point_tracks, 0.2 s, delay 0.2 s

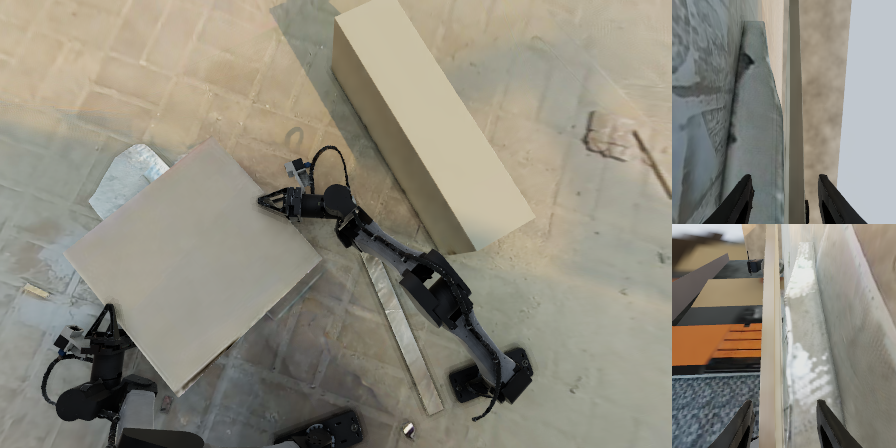R -168 -48 826, -100 -5 -1, -2 18 98, 47. L -488 188 773, 4 -99 17, 1 -17 -99, 47. Camera 890, 4 -16 -99
0: (315.6, 206.4, 0.828)
1: (262.4, 200.1, 0.793)
2: (267.5, 206.8, 0.859)
10: (108.1, 365.5, 0.753)
11: (106.6, 309.8, 0.740)
12: (124.9, 307.6, 0.806)

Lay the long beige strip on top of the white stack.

0: (336.8, 206.5, 0.810)
1: (284.9, 190.4, 0.789)
2: (290.7, 196.4, 0.854)
10: (96.7, 382.0, 0.733)
11: (84.3, 325.6, 0.719)
12: (104.9, 321.9, 0.784)
